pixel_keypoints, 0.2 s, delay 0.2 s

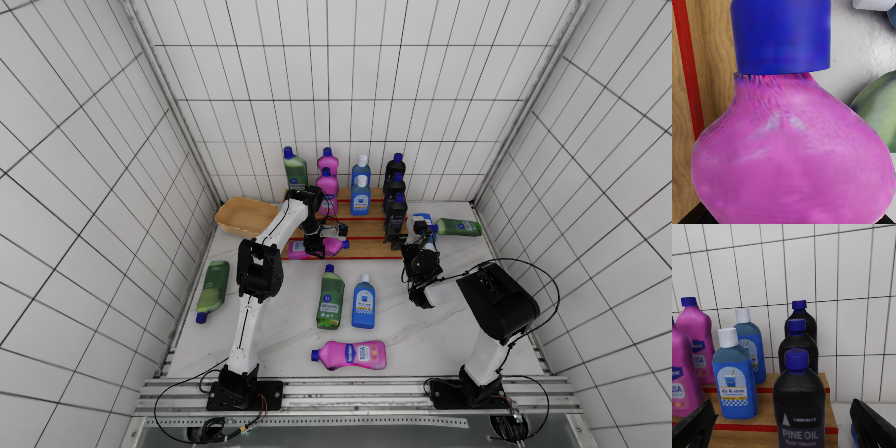R 216 -10 868, -9 -88 47, 99 -4 13, 92. L -52 83 963, 27 61 75, -1 78 -63, 71. Camera 889, -1 -64 -76

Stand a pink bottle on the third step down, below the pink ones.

R579570491542532487574514508 L467505417492543420491516409
